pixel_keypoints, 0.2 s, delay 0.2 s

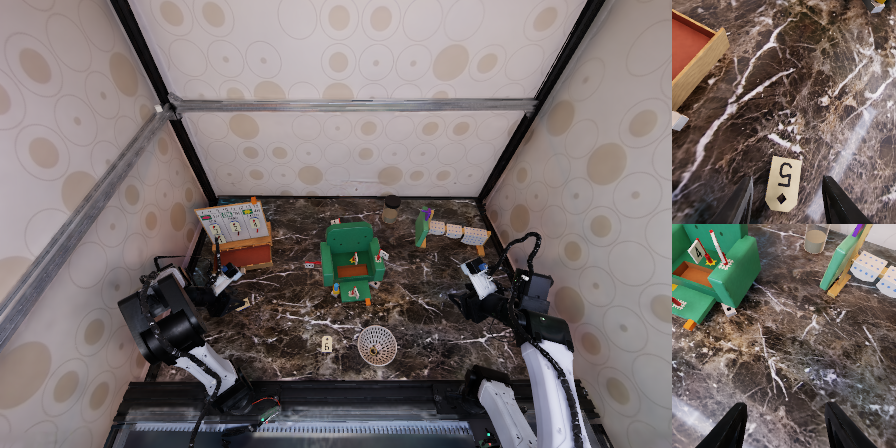R 338 184 767, -35 -8 93, 88 -37 30, 55. L -309 230 888, 60 22 77, 60 50 -62, 51. Camera 884, 1 -64 -77

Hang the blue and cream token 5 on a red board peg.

R664626500613612498636592502 L366601490410612493392612490
